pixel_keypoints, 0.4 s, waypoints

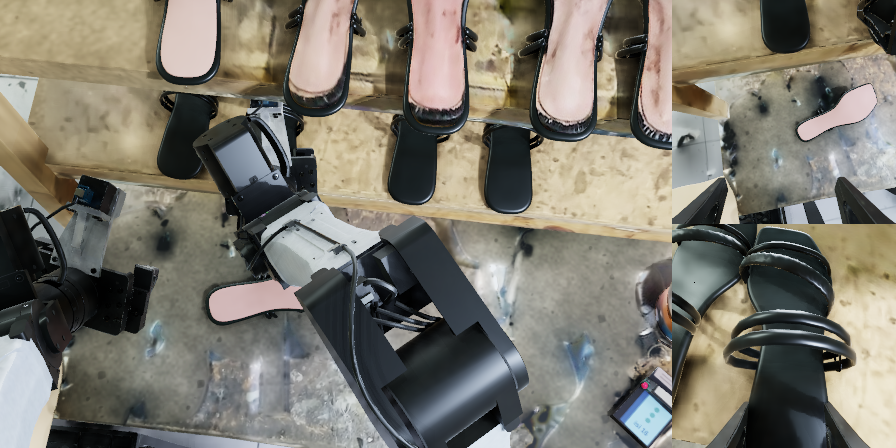R -75 -77 885, -4 -41 91, 100 -4 3, 51. L -240 47 802, 16 -23 96, 96 27 -9, 80. Camera 1069, 0 -34 -94

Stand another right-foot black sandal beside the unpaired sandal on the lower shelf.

R435449511432387508457388505 L225618499326583499238545500
